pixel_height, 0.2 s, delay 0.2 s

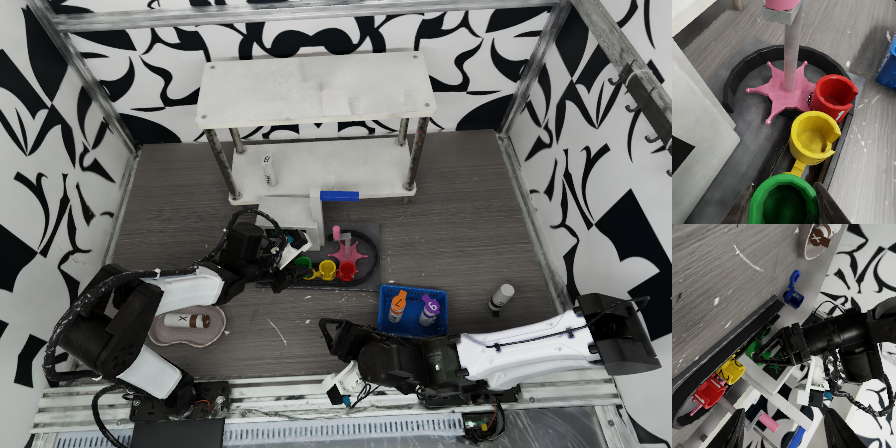R -21 776 245, -68 43 59, -59 -80 -11, 56. L -95 861 420, 73 59 35, 44 -1 -90, 39. Camera 933, -2 85 53, 100 2 0

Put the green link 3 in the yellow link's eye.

R333326158500500500501 L307264068500498498488
